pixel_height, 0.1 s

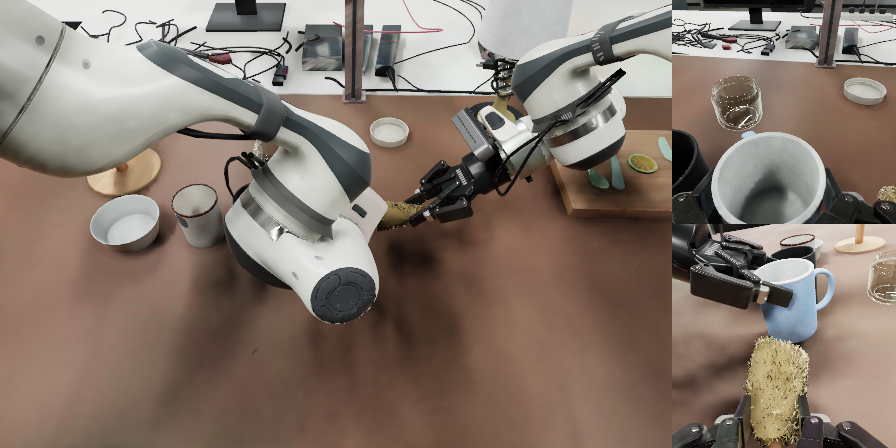R 126 620 560, -83 53 -19, -12 16 98, 39. L -39 588 560, -12 49 87, 99 1 13, 81. Camera 676, -1 76 65, 100 1 0

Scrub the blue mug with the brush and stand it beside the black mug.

R399213044515500513461 L320204078500500500460
